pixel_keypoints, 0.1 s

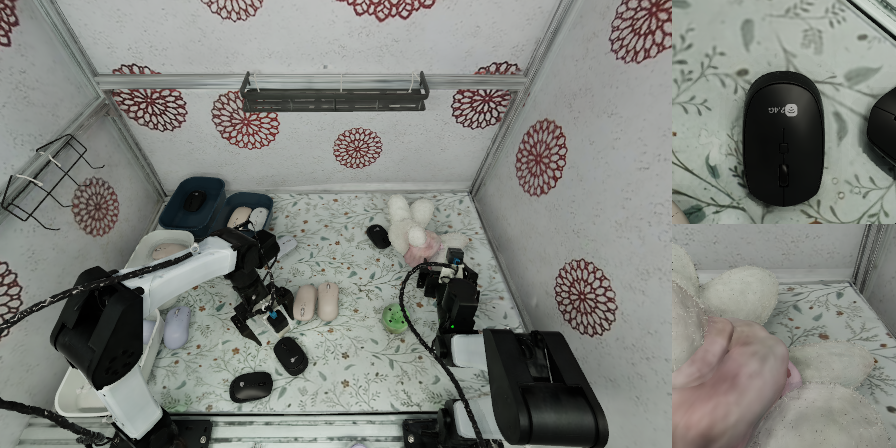R 281 107 787, 18 -58 80, 98 8 -16, 91. L -144 242 704, 35 85 39, -75 51 -43, 84. Camera 796, 0 -64 -77

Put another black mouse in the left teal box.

R613615500585558500629565500 L421613530429694514463653509
